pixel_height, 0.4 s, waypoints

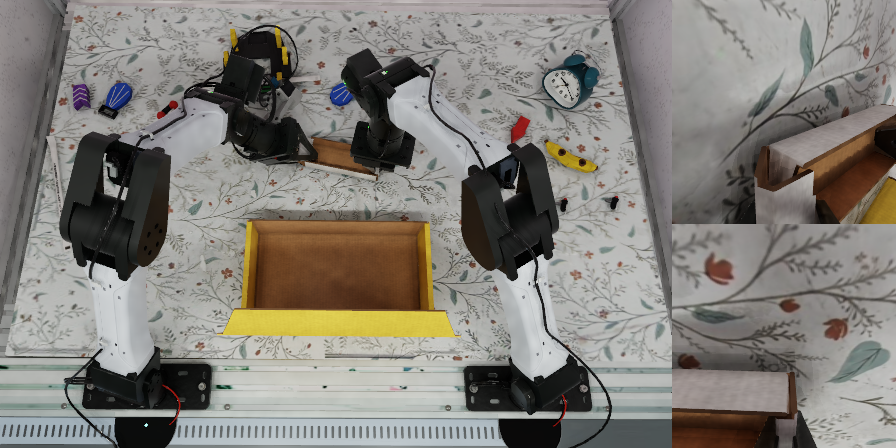R 84 846 387, -2 100 -6, 98 0 -22, 8. L -48 846 413, 68 73 3, 72 -67 -17, 25. Camera 867, 1 95 31, 100 -1 0

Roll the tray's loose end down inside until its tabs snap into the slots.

R379168021500500500493 L305148026518493523501
